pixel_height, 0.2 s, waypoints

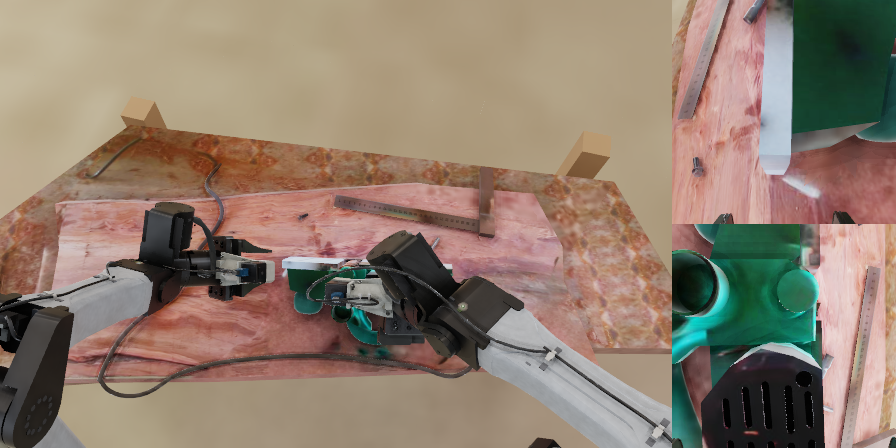R 80 738 287, -19 84 51, 6 -50 86, 92. L -125 823 359, 79 55 27, -2 46 -89, 45. Camera 893, 0 88 47, 100 0 0

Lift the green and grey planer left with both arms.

R389290137498498498501 L274262070503503498499
